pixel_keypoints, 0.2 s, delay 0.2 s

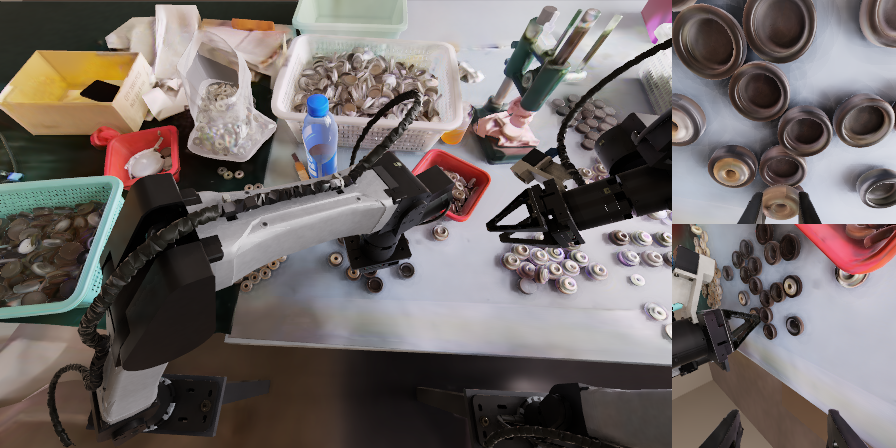R 261 12 442, -69 32 64, 72 35 60, 52. L 68 76 537, 1 48 88, 98 -20 9, 21. Camera 550, -2 -47 -88

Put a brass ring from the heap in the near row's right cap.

R763469500657500503672522497 L541525533543560526526566527
